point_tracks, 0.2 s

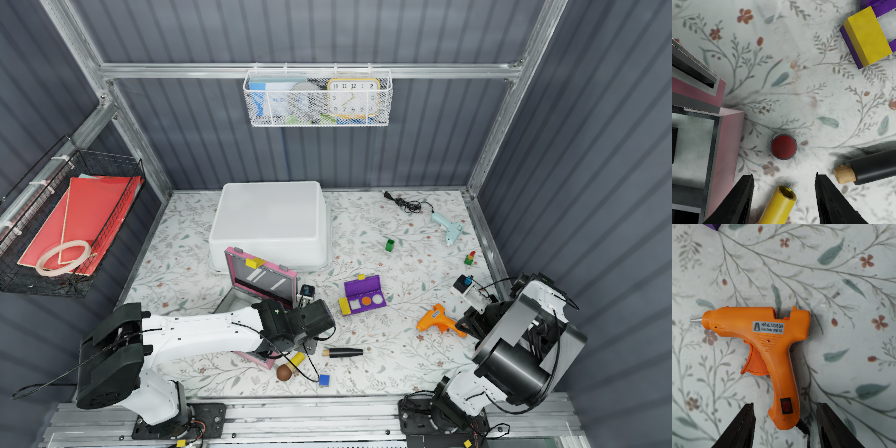R 337 253 839, -41 36 84, 71 -45 54, 42. L -83 279 809, 9 31 95, 97 19 -16, 43. Camera 867, -1 -64 -77
0: (503.3, 314.8, 0.738)
1: (458.6, 327.9, 0.822)
2: (470.2, 313.5, 0.856)
10: (292.7, 335.1, 0.696)
11: (315.2, 337.3, 0.804)
12: (291.4, 331.3, 0.814)

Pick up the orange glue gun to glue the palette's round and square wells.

0: (505.3, 320.7, 0.734)
1: (458.9, 330.4, 0.820)
2: (469.9, 314.1, 0.853)
10: (292.6, 335.1, 0.696)
11: (315.3, 337.3, 0.804)
12: (291.2, 331.2, 0.814)
